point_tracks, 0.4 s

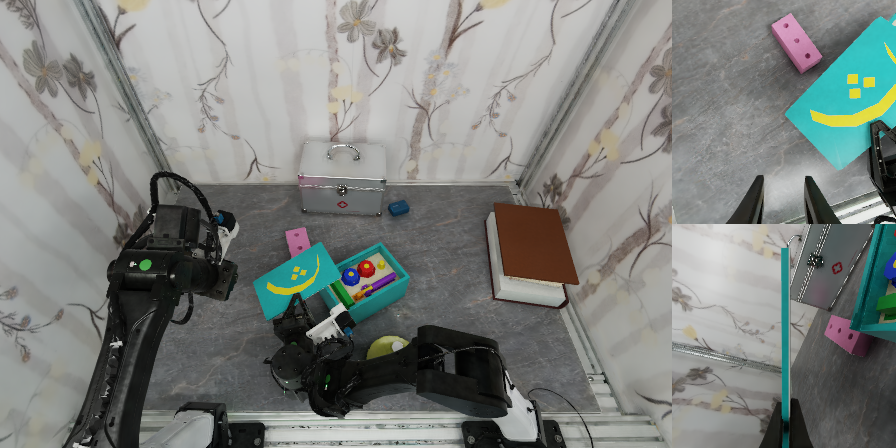R -81 161 781, -9 -75 66, 29 61 74, 6. L -212 102 712, 17 16 97, 95 25 -21, 29. Camera 881, 0 -63 -78
0: (299.2, 355.6, 0.703)
1: (295.4, 297.1, 0.772)
2: (300.0, 302.8, 0.791)
10: (191.9, 275.4, 0.596)
11: (237.5, 280.3, 0.707)
12: (214.9, 273.3, 0.718)

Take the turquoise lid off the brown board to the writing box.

0: (296.2, 389.4, 0.712)
1: (289.6, 329.5, 0.783)
2: (289.8, 333.7, 0.797)
10: (191.9, 275.4, 0.596)
11: (237.4, 280.3, 0.707)
12: (215.0, 273.3, 0.717)
